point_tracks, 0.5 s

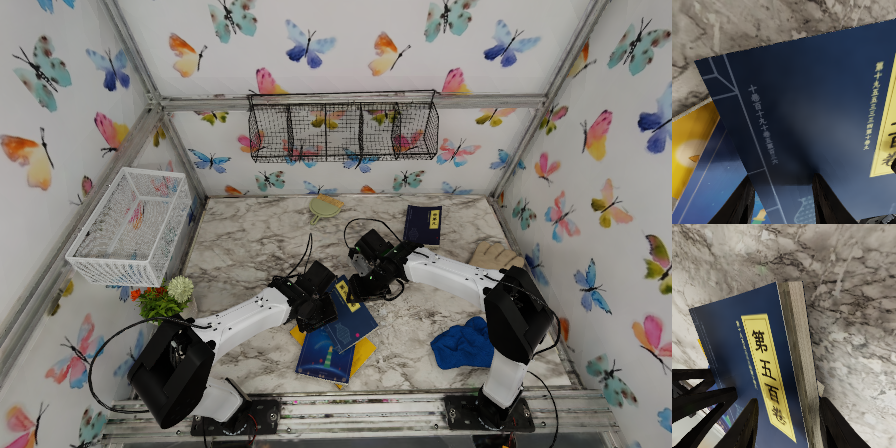R 56 206 856, -43 58 69, 86 3 51, 43. L -26 257 837, 32 46 83, 88 -47 -8, 42. Camera 878, 0 -64 -77
0: (379.1, 278.5, 0.773)
1: (346.6, 299.3, 0.840)
2: (365.4, 297.1, 0.872)
10: (309.1, 308.8, 0.738)
11: (336.5, 313.9, 0.835)
12: (316.4, 324.1, 0.840)

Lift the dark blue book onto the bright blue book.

0: (373.6, 294.0, 0.753)
1: (342.5, 314.1, 0.824)
2: (361.9, 310.8, 0.854)
10: (300.4, 321.7, 0.708)
11: (327.9, 320.0, 0.812)
12: (307.8, 331.4, 0.816)
